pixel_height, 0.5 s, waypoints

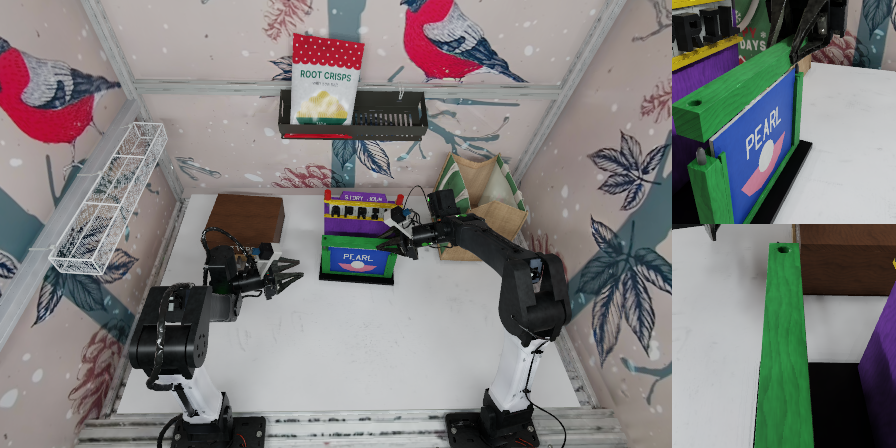R 137 750 545, -91 42 6, 6 -1 100, 22. L -84 762 470, 94 10 32, 33 -3 -94, 35. Camera 919, 2 78 63, 100 -2 0

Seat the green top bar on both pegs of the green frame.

R380246153501501499478 L296269156501500500501
